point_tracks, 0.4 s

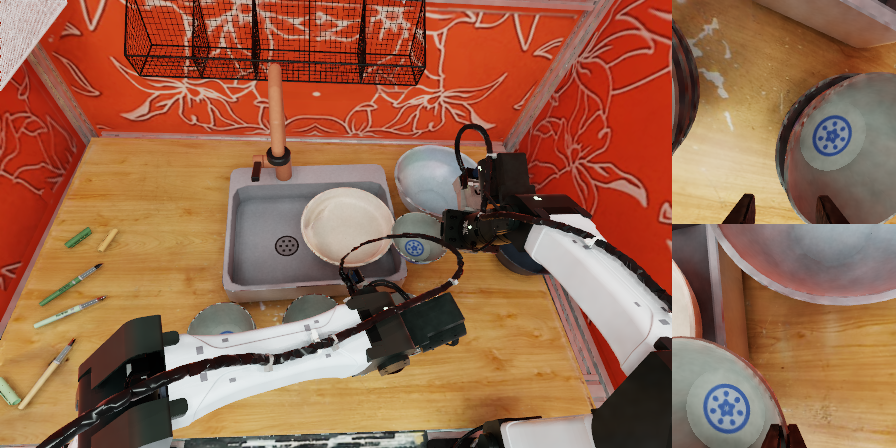R 214 25 700, -21 14 97, 97 13 19, 5. L 77 196 623, 9 26 96, 90 -43 3, 34. Camera 717, 7 -56 -83
0: (484.5, 228.8, 0.584)
1: (440.9, 236.1, 0.697)
2: (452.6, 237.7, 0.702)
10: (382.7, 341.7, 0.508)
11: (394.8, 331.5, 0.624)
12: (366.3, 345.2, 0.622)

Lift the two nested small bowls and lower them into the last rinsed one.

0: (484.5, 228.8, 0.584)
1: (442.0, 236.3, 0.698)
2: (451.5, 237.6, 0.702)
10: (379.5, 337.9, 0.540)
11: (391.8, 329.0, 0.656)
12: (364.9, 342.0, 0.654)
